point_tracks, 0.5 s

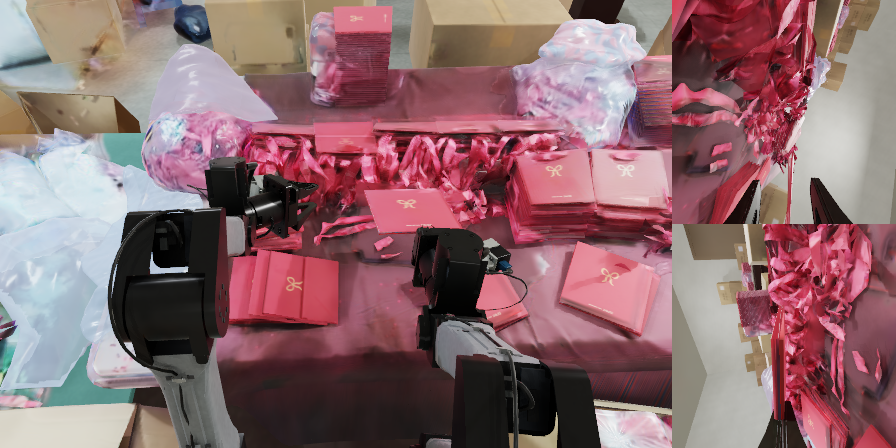R 155 11 765, 0 -55 84, -3 84 55, 2. L -46 -53 846, 71 -27 65, 9 -88 -47, 36. Camera 749, 0 -65 -76
0: (441.6, 276.0, 0.665)
1: (428.5, 225.0, 0.759)
2: (426.6, 235.9, 0.772)
10: (258.7, 212.1, 0.768)
11: (312.5, 182.1, 0.833)
12: (310.6, 209.3, 0.859)

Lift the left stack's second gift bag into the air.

0: (484.9, 288.4, 0.641)
1: (476.1, 236.7, 0.737)
2: (473.5, 246.8, 0.747)
10: (269.1, 190.2, 0.783)
11: (309.1, 164.6, 0.872)
12: (304.5, 192.1, 0.894)
